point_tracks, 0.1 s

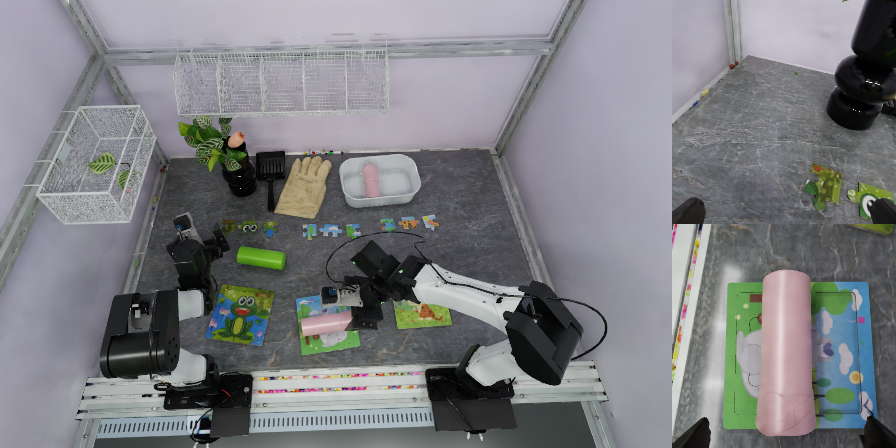R 24 210 896, -55 52 65, -15 -83 54, 78. L -364 22 998, -26 -62 74, 95 -30 7, 92. Camera 970, 0 -53 -85
0: (377.4, 291.7, 0.818)
1: (349.5, 332.1, 0.870)
2: (342.9, 292.8, 0.923)
10: (198.8, 263.9, 0.909)
11: (219.9, 226.0, 1.002)
12: (178.9, 238.9, 0.994)

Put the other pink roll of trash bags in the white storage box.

0: (370.8, 295.3, 0.832)
1: (343.7, 334.8, 0.884)
2: (337.7, 295.8, 0.937)
10: (198.8, 263.9, 0.909)
11: (219.9, 226.0, 1.002)
12: (178.9, 238.8, 0.994)
